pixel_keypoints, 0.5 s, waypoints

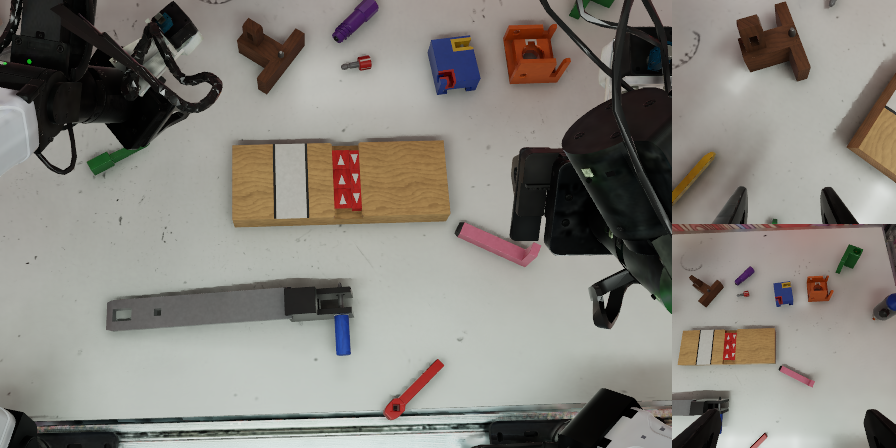R 189 -42 562, -5 -37 93, 100 -1 4, 92. L -192 -145 842, 43 -13 89, 64 74 -20, 43. Camera 854, 4 -31 -95

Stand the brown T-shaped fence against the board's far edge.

R814505500 L342245543421248536375206533
